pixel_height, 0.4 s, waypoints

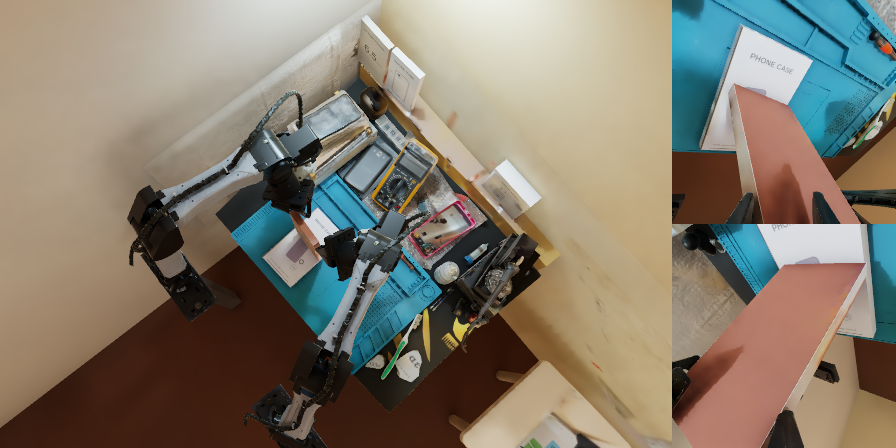R -36 1223 205, -67 70 25, 20 49 -85, 0. L -82 1216 287, 26 90 -36, 90 -36 -26, 36. Camera 1392, 0 98 21, 100 0 0

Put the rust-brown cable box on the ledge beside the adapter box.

R319247166502499500500 L301215178496500499499
